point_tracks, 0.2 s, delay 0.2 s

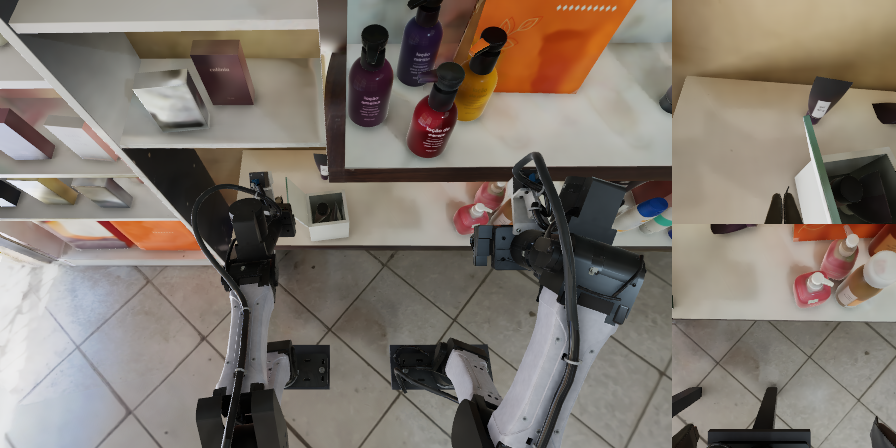R 282 28 635, 2 -9 100, 100 -2 -2, 92. L -126 -49 830, 13 -59 80, 98 -3 -18, 0. Camera 920, -1 -38 -92
0: (540.3, 252.9, 0.515)
1: (469.7, 241.3, 0.636)
2: (536.5, 240.2, 0.634)
10: (263.7, 234.9, 0.734)
11: (283.3, 201.5, 0.828)
12: (274.7, 201.8, 0.832)

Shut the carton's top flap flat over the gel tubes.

0: (540.3, 252.9, 0.515)
1: (469.7, 241.3, 0.636)
2: (536.4, 240.2, 0.634)
10: (263.9, 234.5, 0.737)
11: (284.0, 201.7, 0.831)
12: (275.4, 202.0, 0.835)
